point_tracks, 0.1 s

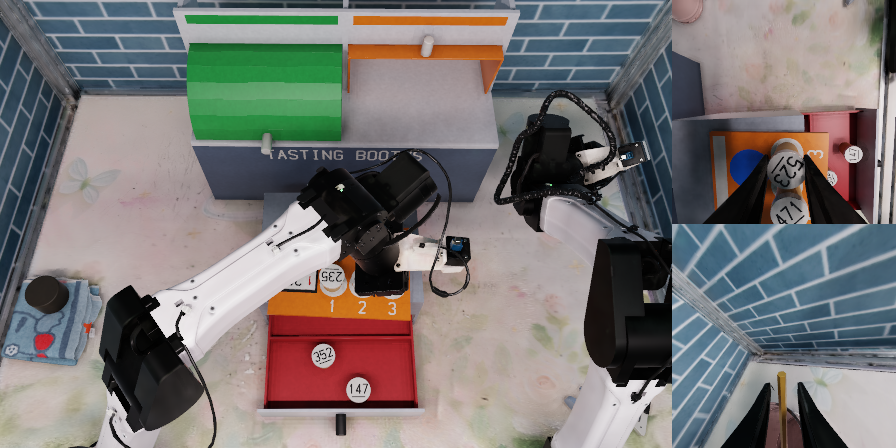R 449 -106 863, 87 -25 43, 28 96 -1, 28. L 87 78 751, 36 43 83, -5 90 -44, 36. Camera 867, -1 -45 -89
0: (557.3, 175.3, 0.811)
1: (602.6, 146.3, 0.863)
2: (611.0, 174.2, 0.862)
10: (371.5, 245.3, 0.651)
11: (396.5, 296.6, 0.738)
12: (396.3, 260.1, 0.763)

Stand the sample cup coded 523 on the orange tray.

0: (556.7, 175.1, 0.812)
1: (601.4, 146.0, 0.865)
2: (609.8, 173.3, 0.864)
10: (371.5, 245.3, 0.651)
11: (396.4, 294.9, 0.740)
12: (396.3, 261.7, 0.762)
